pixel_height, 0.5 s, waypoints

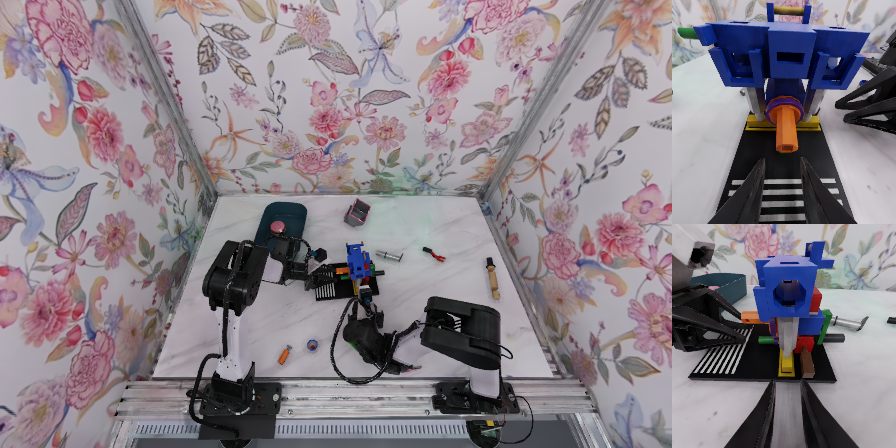R 85 834 380, -10 30 95, 99 -1 11, 25. L -4 841 470, 94 34 7, 9 -4 -99, 37. Camera 882, 1 77 63, 100 -1 0

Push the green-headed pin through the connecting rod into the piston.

R361300048500500500501 L339272057505498490501
